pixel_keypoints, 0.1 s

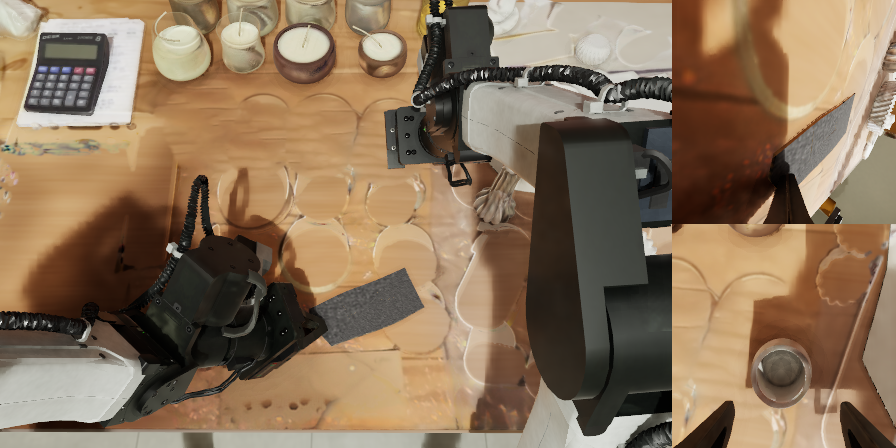R 117 -103 701, -4 -1 100, 100 -7 4, 75. L -22 120 630, 68 8 73, 63 -57 -53, 0. Camera 626, 0 -47 -88

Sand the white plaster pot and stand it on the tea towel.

R602363560546387549619379550 L394672508482659510469674512
